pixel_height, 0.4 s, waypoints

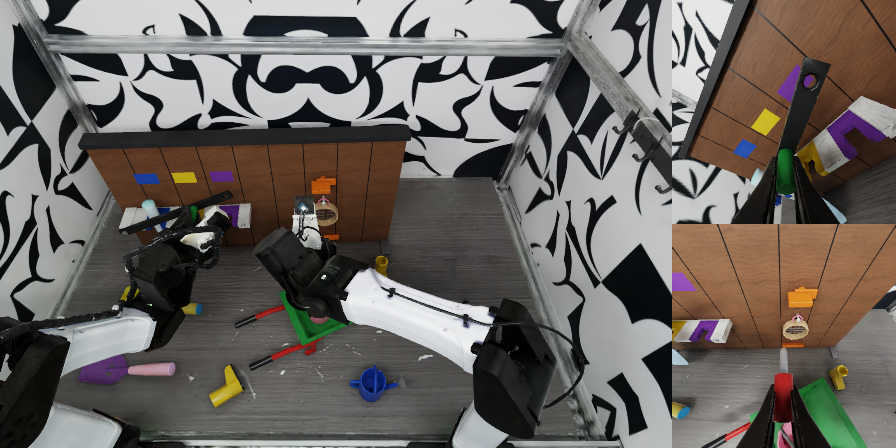R -43 632 465, -4 51 86, 100 0 4, 16. L -285 642 538, -6 0 100, 61 79 4, 18. Camera 870, 1 78 63, 100 -2 0

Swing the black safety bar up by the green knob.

R308242238500500500486 L163198284503500453499
